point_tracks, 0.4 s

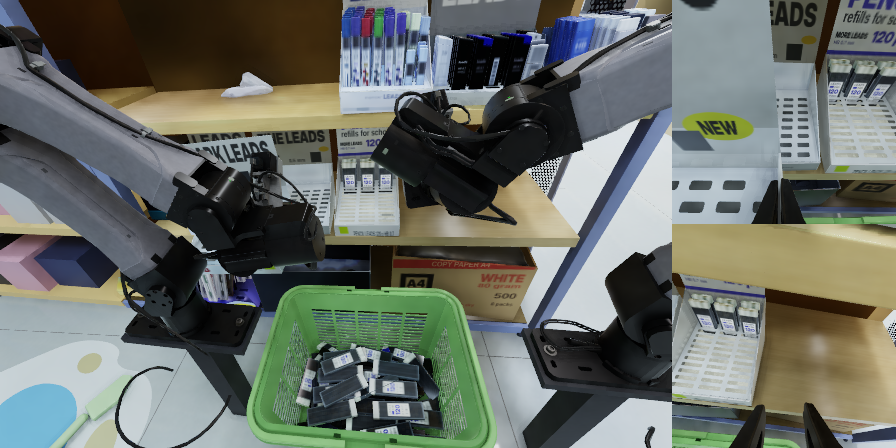R 154 -78 478, 12 -22 97, 98 -15 -15, 30. L -87 -20 536, 16 -31 94, 98 -3 -18, 3. Camera 405, -8 -79 -61
0: (449.5, 181.9, 0.361)
1: (415.2, 178.8, 0.481)
2: (446.4, 173.6, 0.474)
10: (262.1, 235.5, 0.424)
11: (294.5, 212.6, 0.534)
12: (282.3, 213.1, 0.538)

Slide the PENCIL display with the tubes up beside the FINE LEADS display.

0: (507.7, 127.9, 0.297)
1: (442.8, 146.4, 0.417)
2: (477.4, 135.9, 0.414)
10: (310.1, 242.3, 0.412)
11: (332.7, 218.4, 0.523)
12: (321.1, 218.4, 0.527)
